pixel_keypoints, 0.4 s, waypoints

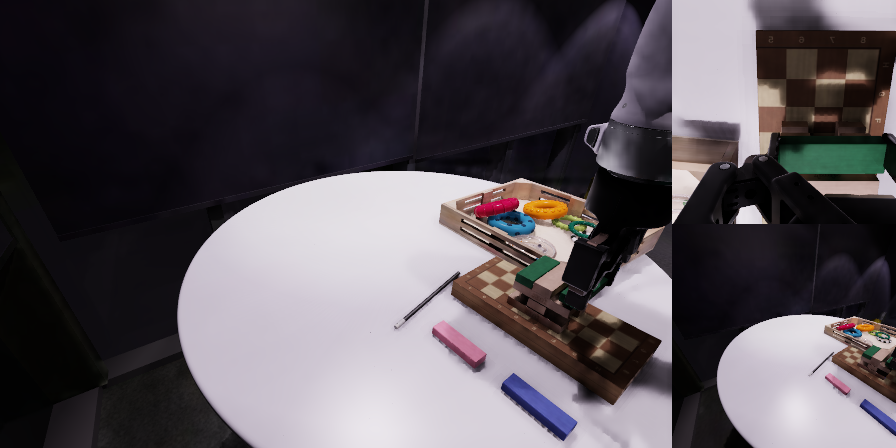R 330 88 422, 4 87 49, -84 30 -45, 74. Camera 387, -4 -87 -49

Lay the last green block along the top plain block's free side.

R778478517757584500731615529
